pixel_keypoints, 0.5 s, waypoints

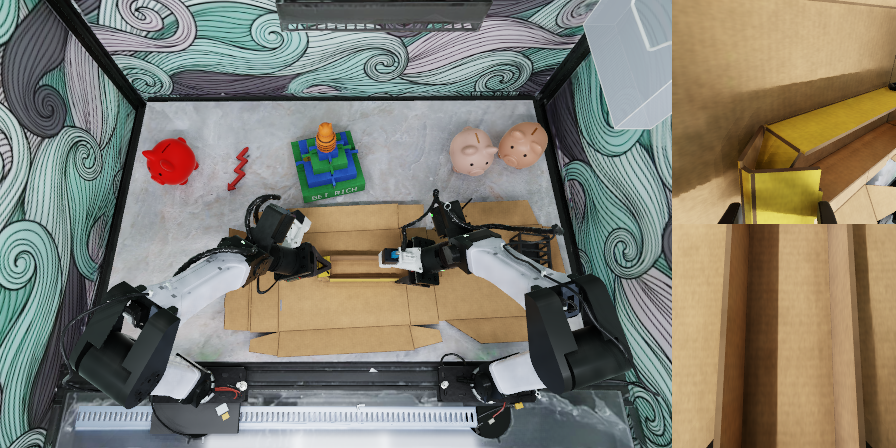R 148 105 891, -57 29 77, -1 -94 35, 56. L -38 99 864, 63 25 74, 77 -27 -57, 36. Camera 893, 0 -35 -94

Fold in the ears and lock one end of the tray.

R601549500562588500560545498 L466545482497561519471566498
